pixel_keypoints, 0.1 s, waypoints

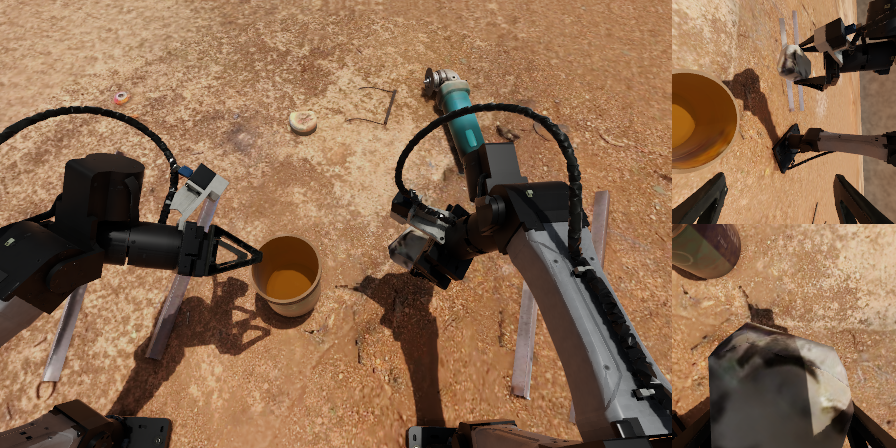R 155 48 619, -30 27 91, 54 -74 40, 83. L -126 46 511, 88 16 45, 46 -10 -88, 76. Camera 759, 0 -44 -90

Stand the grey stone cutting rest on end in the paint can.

R650584313577620361606555346 L378540538469575448464578462
